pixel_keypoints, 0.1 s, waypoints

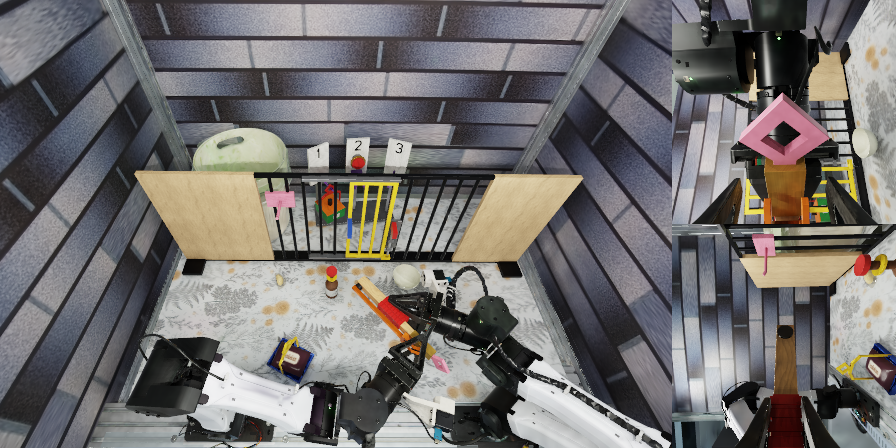R 122 167 688, -92 -29 25, 0 66 75, 23. L 158 238 625, 68 -55 49, -2 65 76, 59. Camera 886, 1 -64 -77

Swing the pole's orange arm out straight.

R614648499557614511557620486 L542758501580686464583681536
